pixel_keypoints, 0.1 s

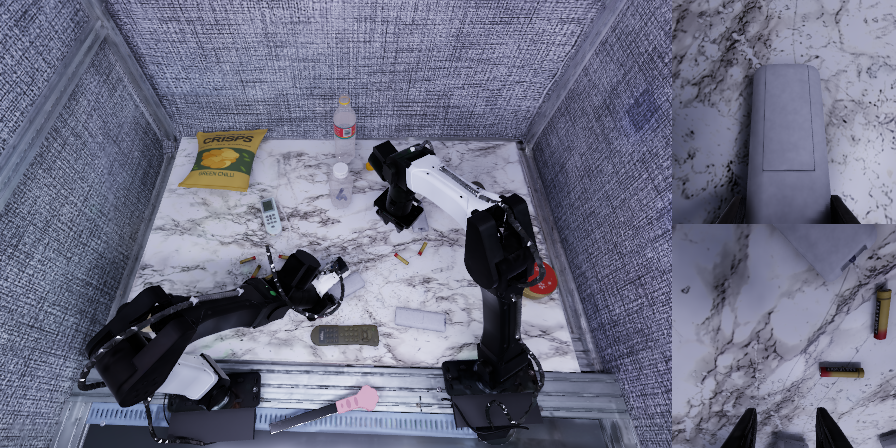R 149 2 915, 2 50 86, 74 57 -35, 34. L -17 176 887, 55 15 82, 52 71 -48, 44. Camera 882, -3 -51 -86

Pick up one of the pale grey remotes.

R564461500550493498565509501 L485591508517584520506568502
